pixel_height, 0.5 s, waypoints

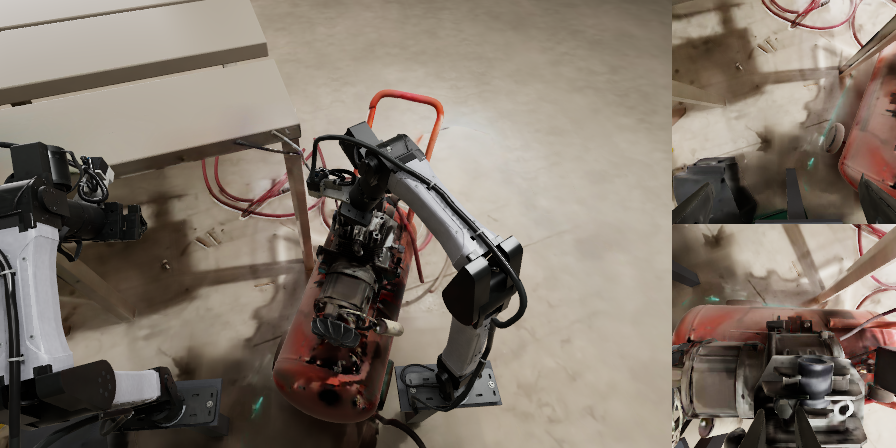R 19 679 472, -35 93 11, 28 -1 96, 17. L -420 600 397, -2 89 46, 100 -1 6, 92. Camera 1363, 0 83 56, 100 0 0

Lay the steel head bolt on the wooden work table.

R347221676499503497499 L117228763
